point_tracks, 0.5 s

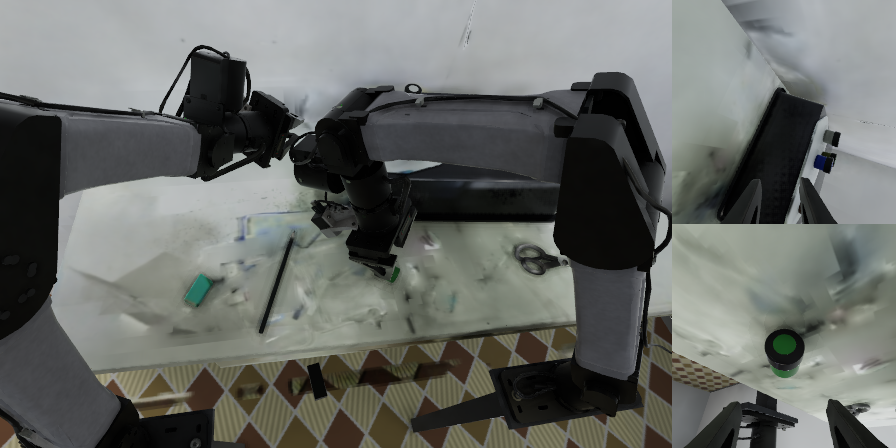R 88 52 567, 30 65 70, 43 -74 51, 63. L -73 -168 617, 51 -27 81, 38 -78 -50, 29. Camera 567, 6 -54 -84
0: (374.0, 205.1, 0.483)
1: (381.6, 278.2, 0.545)
2: (399.6, 237.1, 0.588)
10: (244.2, 131.8, 0.519)
11: (298.7, 114.3, 0.605)
12: (289.7, 140.3, 0.629)

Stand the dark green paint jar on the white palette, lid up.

0: (367.8, 215.2, 0.507)
1: (378.3, 284.1, 0.568)
2: (394.9, 244.2, 0.611)
10: (244.2, 131.8, 0.519)
11: (298.8, 113.9, 0.604)
12: (289.6, 140.5, 0.630)
